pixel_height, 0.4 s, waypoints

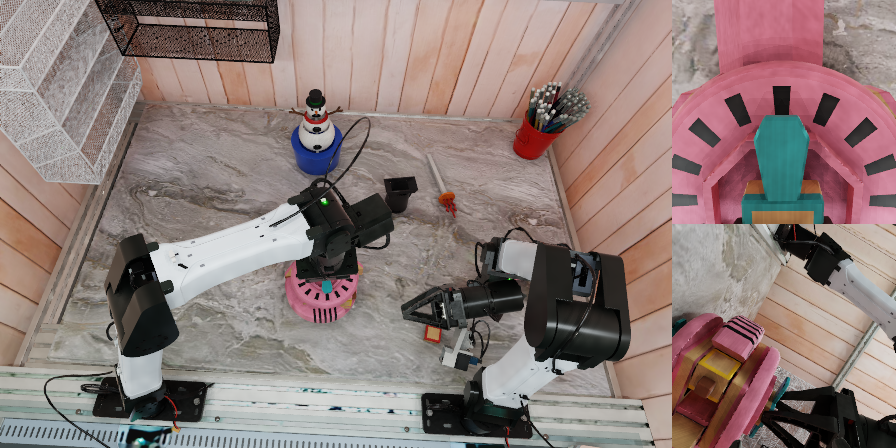R 146 723 237, -98 18 -11, -11 -87 -48, 39. L -6 712 314, -3 98 18, 99 1 12, 30. Camera 853, 2 86 50, 100 -2 0

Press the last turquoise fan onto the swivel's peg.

R409312130500500500499 L322278119494500504489
